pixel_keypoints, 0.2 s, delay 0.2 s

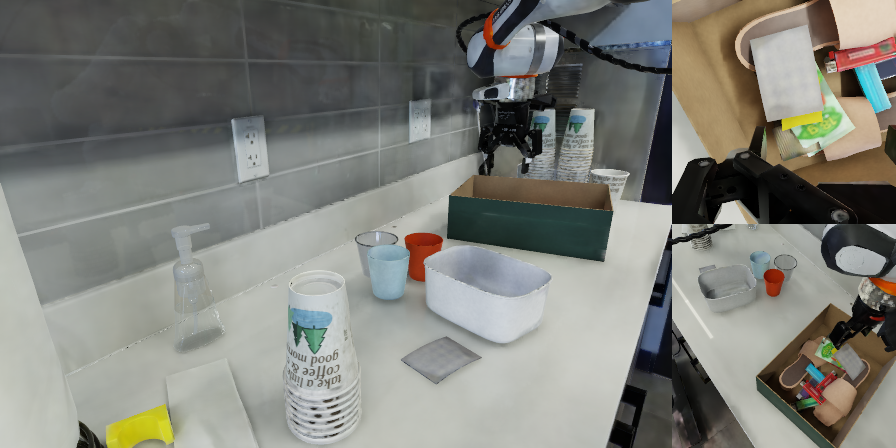R 420 -130 1012, 4 95 32, 64 22 -74, 83. Camera 373, -4 -95 -32

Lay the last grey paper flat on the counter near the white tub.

R669350518646419514683427522
